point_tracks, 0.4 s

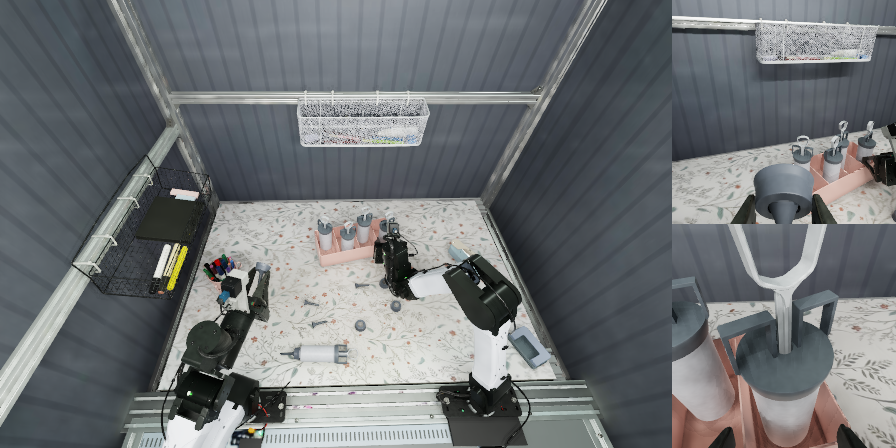R 177 57 1008, 0 -52 86, 100 0 0, 60. L -173 116 659, 27 -78 56, 96 20 -18, 31. Camera 900, 0 -64 -77
0: (392.8, 262.3, 0.905)
1: (375.6, 240.5, 1.008)
2: (398.6, 240.5, 1.008)
10: (235.2, 326.9, 0.591)
11: (270.1, 277.8, 0.655)
12: (249.4, 272.5, 0.664)

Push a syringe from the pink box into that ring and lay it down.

0: (392.3, 253.0, 0.933)
1: (375.0, 233.4, 1.037)
2: (397.4, 232.7, 1.037)
10: (235.1, 326.9, 0.591)
11: (267.8, 277.1, 0.655)
12: (251.7, 273.0, 0.662)
